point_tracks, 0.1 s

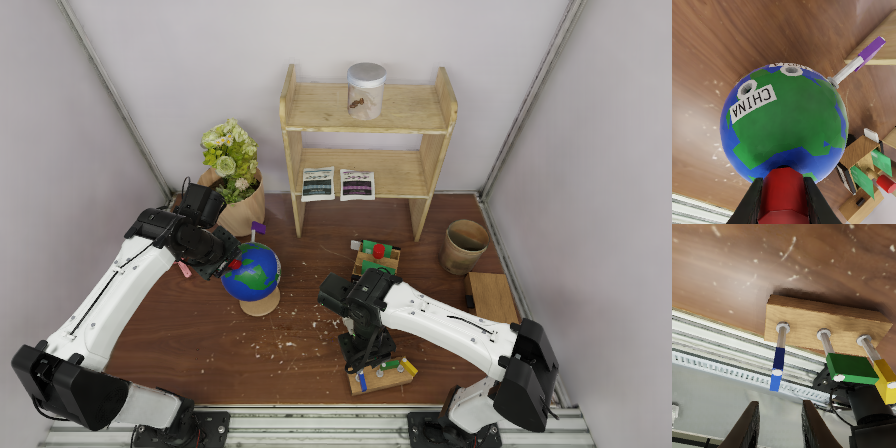R 61 302 716, -1 78 63, 94 -20 26, 29. L -238 87 772, 19 34 92, 64 -76 15, 29. Camera 883, 0 -64 -77
0: (368.5, 332.5, 0.641)
1: (354.1, 368.5, 0.710)
2: (375.1, 361.3, 0.722)
10: (204.1, 247.7, 0.661)
11: (239.9, 253.5, 0.775)
12: (225.4, 270.0, 0.768)

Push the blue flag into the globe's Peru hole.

0: (365.5, 332.5, 0.654)
1: (350.8, 367.7, 0.722)
2: (373.2, 363.4, 0.730)
10: (204.1, 247.6, 0.661)
11: (237.7, 256.0, 0.774)
12: (227.8, 267.2, 0.769)
